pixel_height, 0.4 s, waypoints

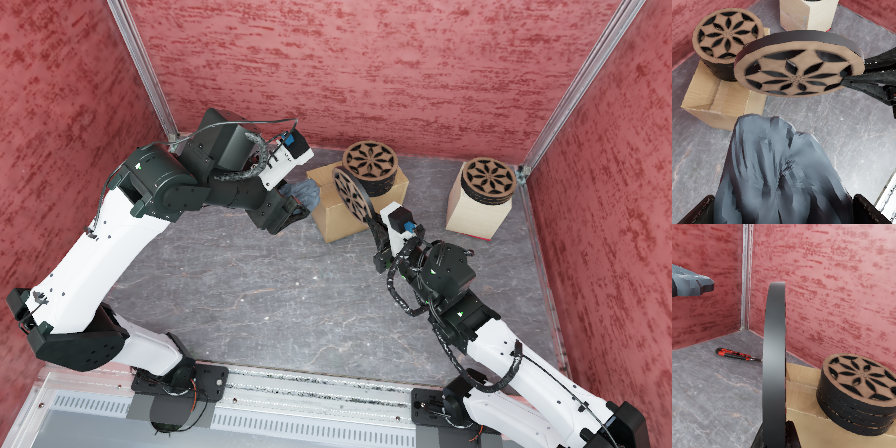R 87 594 418, -57 -1 82, 81 -14 56, 9. L -62 523 408, 59 70 41, 57 0 -82, 74. Camera 904, 2 83 56, 100 -3 0

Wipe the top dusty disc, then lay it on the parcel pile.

R373219309435499594491 L291199381500499499459
